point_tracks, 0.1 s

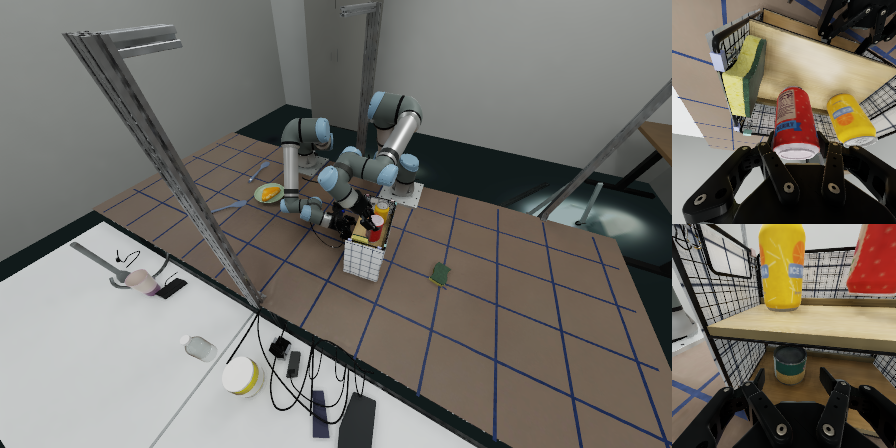R 129 43 1151, 93 34 15, -16 72 -67, 85. L 163 -2 921, 61 57 56, 7 -74 67, 67. Camera 955, 1 -67 -74
0: (339.4, 224.3, 1.133)
1: (361.5, 224.9, 1.187)
2: (359.8, 240.0, 1.116)
10: (359.4, 205.8, 0.854)
11: (374.7, 216.0, 0.950)
12: (375.7, 231.3, 0.892)

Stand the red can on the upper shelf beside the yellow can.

0: (339.4, 224.3, 1.133)
1: (361.4, 225.0, 1.186)
2: (359.8, 240.0, 1.116)
10: (360.0, 208.1, 0.860)
11: (375.4, 221.4, 0.942)
12: (375.9, 229.6, 0.911)
